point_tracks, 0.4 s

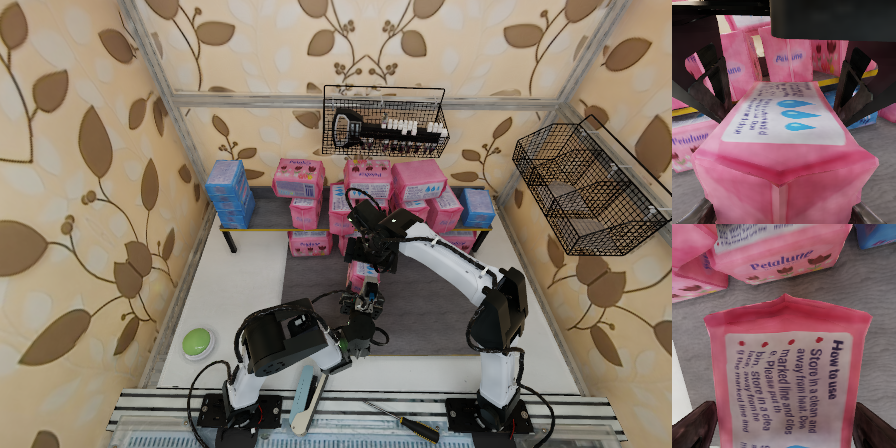R 86 107 849, -14 40 91, 97 24 5, 92. L 75 165 846, 11 -75 65, 98 20 6, 66. Camera 882, 0 -64 -77
0: (377.7, 248.1, 0.740)
1: (347.1, 257.3, 0.846)
2: (385.4, 266.5, 0.851)
10: (360.0, 323.9, 0.768)
11: (377.5, 285.6, 0.849)
12: (347.6, 279.8, 0.843)

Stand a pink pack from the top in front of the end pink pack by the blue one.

0: (376.0, 248.8, 0.749)
1: (356.8, 260.7, 0.857)
2: (375.0, 264.8, 0.858)
10: (359.9, 323.9, 0.768)
11: (370.4, 284.2, 0.848)
12: (354.6, 281.2, 0.845)
